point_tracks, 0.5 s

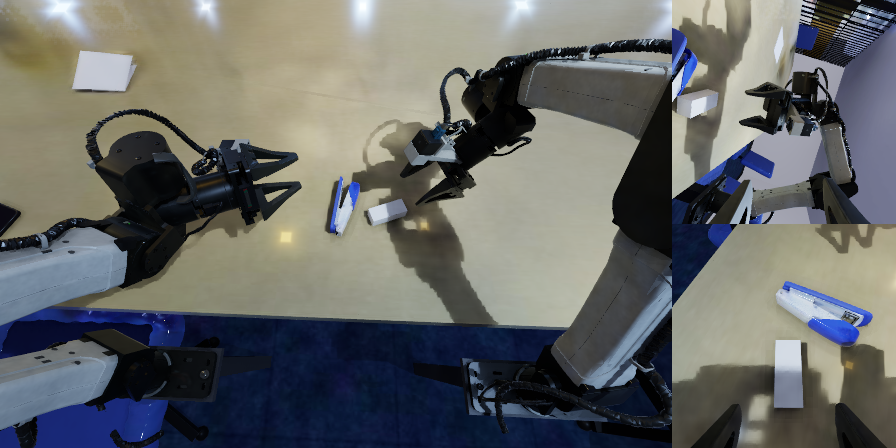R 146 -69 538, -70 51 51, -31 -85 42, 63. L -68 -78 441, 91 -31 29, 0 -68 -73, 49. Camera 556, -2 -41 -91
0: (474.7, 145.4, 0.477)
1: (424.1, 205.3, 0.521)
2: (405.0, 169.7, 0.556)
10: (210.5, 194.9, 0.406)
11: (288.7, 153.4, 0.416)
12: (293.8, 190.2, 0.466)

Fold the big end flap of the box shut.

done
